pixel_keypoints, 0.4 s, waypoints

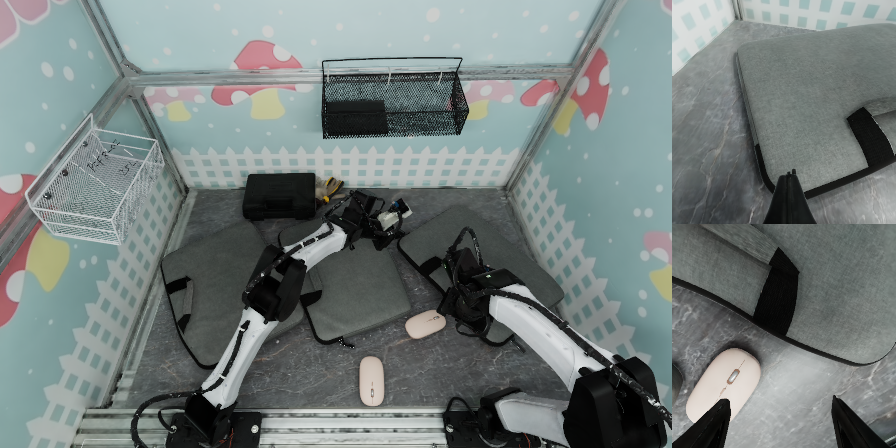R 308 227 845, 15 44 88, 85 41 -35, 69. L 187 29 1013, 83 14 53, 27 74 -62, 0. Camera 886, 0 -63 -78

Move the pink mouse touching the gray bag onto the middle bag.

R597599532591598533613649502 L532507500565519500562511500
